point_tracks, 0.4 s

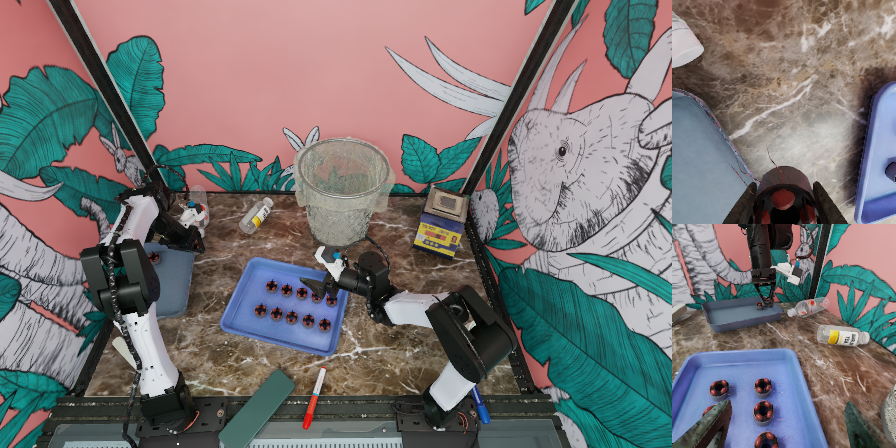R -67 117 849, -90 -23 36, 41 -73 54, 80. L -421 77 951, 25 55 80, 95 4 -32, 35. Camera 900, 4 -63 -77
0: (352.4, 280.9, 0.806)
1: (302.6, 283.2, 0.822)
2: (319.3, 253.1, 0.876)
10: (169.2, 228.2, 0.855)
11: (203.4, 250.2, 0.942)
12: (188.6, 249.0, 0.959)

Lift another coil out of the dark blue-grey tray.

0: (352.4, 280.9, 0.806)
1: (302.5, 283.3, 0.822)
2: (319.3, 253.0, 0.876)
10: (178.3, 222.6, 0.815)
11: (216.1, 243.8, 0.899)
12: (205.2, 244.2, 0.916)
